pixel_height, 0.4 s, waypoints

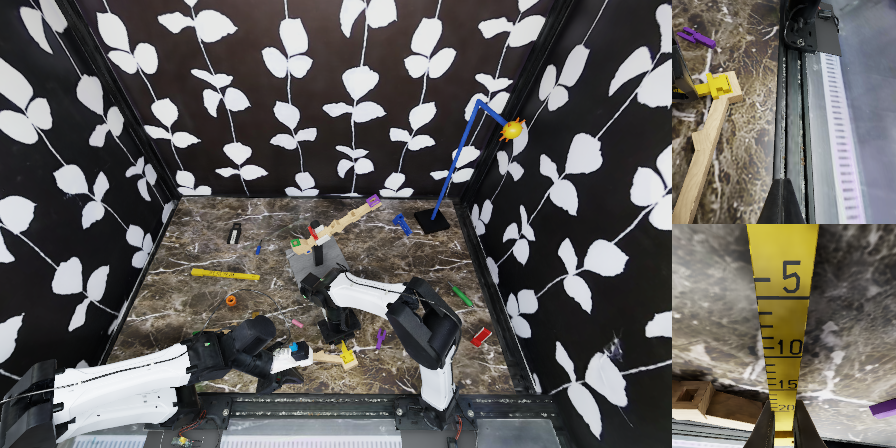R 26 862 282, 11 97 -23, 91 0 41, 14. L -81 790 173, 72 67 -15, 2 -23 -97, 0. Camera 892, 1 77 64, 100 -1 0

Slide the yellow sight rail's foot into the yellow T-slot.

R340342015503499500486 L298379103500500500500
